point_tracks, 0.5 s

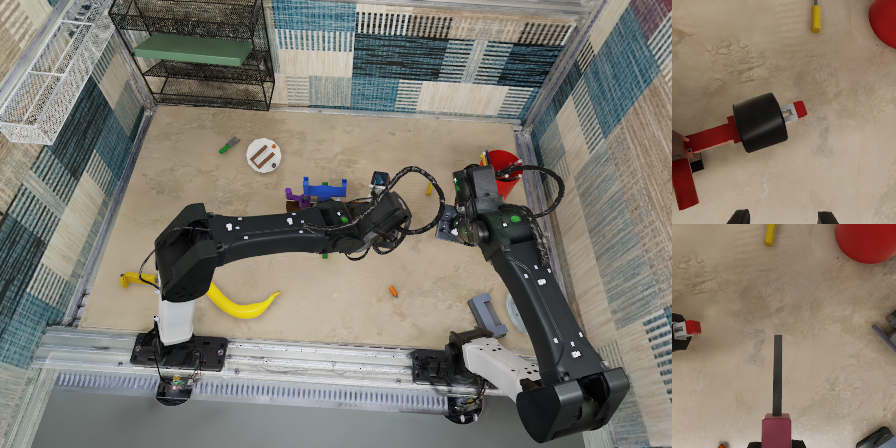R 245 2 847, 4 -3 100, 98 21 -4, 11. L 105 1 908, 38 -11 92, 92 17 -36, 30. Camera 946, 2 -49 -87
0: (471.9, 227.1, 0.727)
1: (447.8, 223.5, 0.847)
2: (462.7, 226.7, 0.846)
10: (366.8, 231.6, 0.798)
11: (395.0, 226.5, 0.899)
12: (373.0, 222.6, 0.917)

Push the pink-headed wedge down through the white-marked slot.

0: (465.2, 212.9, 0.736)
1: (440.0, 217.3, 0.856)
2: (448.9, 221.1, 0.856)
10: (366.8, 231.6, 0.798)
11: (394.9, 226.4, 0.899)
12: (373.2, 222.5, 0.917)
